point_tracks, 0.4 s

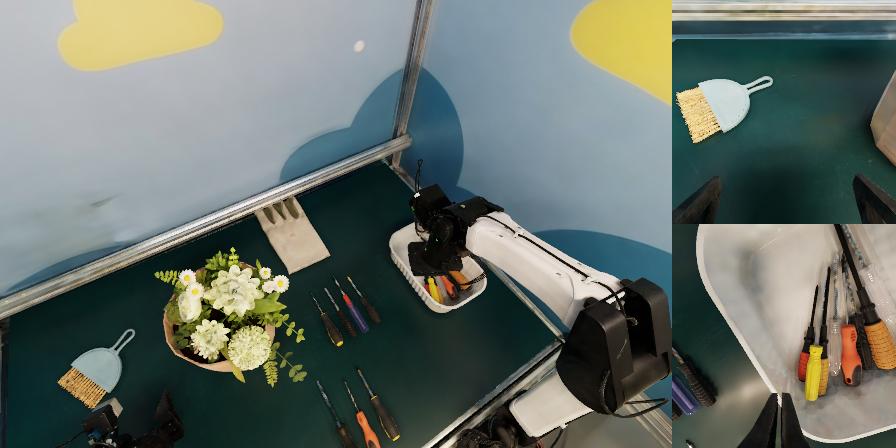R 207 107 727, -1 47 88, 100 -3 2, 6. L -371 354 589, -40 -41 82, 89 -38 24, 92. Camera 762, 1 -58 -82
0: (440.2, 249.6, 0.621)
1: (419.1, 270.1, 0.727)
2: (430.1, 269.7, 0.727)
10: (131.1, 480.3, 0.491)
11: (170.2, 396.0, 0.602)
12: (108.2, 427.2, 0.575)

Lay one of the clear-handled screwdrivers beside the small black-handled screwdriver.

0: (448.0, 226.0, 0.654)
1: (427.5, 249.0, 0.760)
2: (437.7, 249.1, 0.760)
10: (131.1, 480.2, 0.491)
11: (170.3, 396.0, 0.602)
12: (108.2, 427.1, 0.575)
